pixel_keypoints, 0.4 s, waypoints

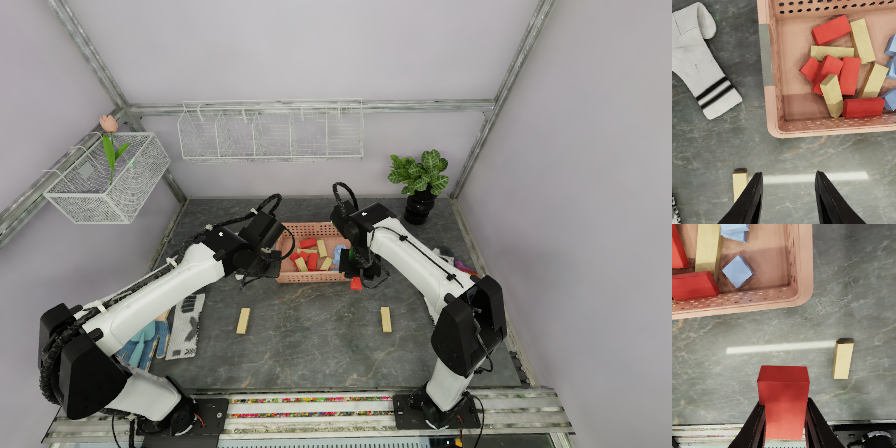R 56 144 705, -3 61 79, 99 10 -3, 29. L -186 116 716, 1 26 97, 100 5 -2, 39. Camera 790, 0 -64 -77

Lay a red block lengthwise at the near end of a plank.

R564632484548658479555658484 L479526660485530643470533633
